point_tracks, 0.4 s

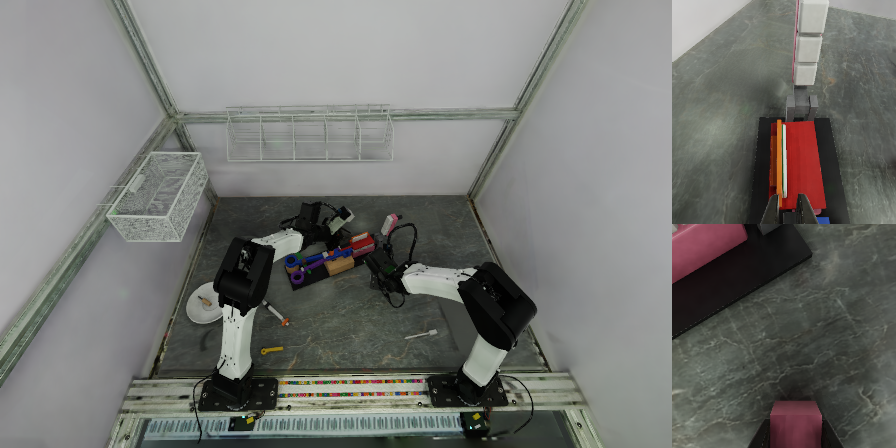R 165 191 934, 5 17 98, 99 10 -7, 27. L 42 39 955, 80 6 60, 40 69 -60, 11. Camera 871, 1 -64 -77
0: (388.9, 281.1, 0.816)
1: (377.0, 278.9, 0.936)
2: (390.8, 280.4, 0.933)
10: (319.4, 233.9, 0.883)
11: (349.8, 238.2, 0.946)
12: (346.0, 231.9, 0.964)

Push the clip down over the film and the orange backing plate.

0: (390.6, 277.6, 0.797)
1: (380.5, 278.2, 0.915)
2: (391.4, 278.6, 0.913)
10: (315.4, 236.4, 0.856)
11: (344.6, 236.4, 0.932)
12: (339.5, 230.9, 0.948)
